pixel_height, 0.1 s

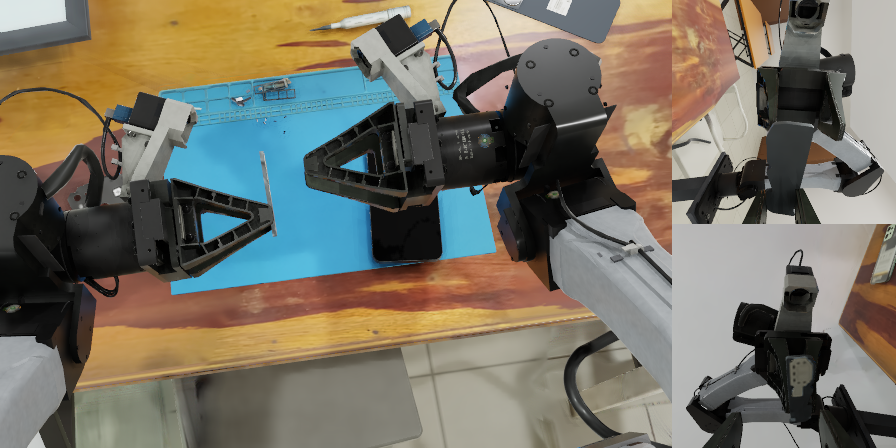R -23 575 259, -99 1 -13, -2 98 22, 49. L -73 596 227, 99 1 16, 4 -99 -15, 19. Camera 838, -2 94 35, 100 2 0

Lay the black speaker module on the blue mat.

R320170265501500500499 L259218259509502500488
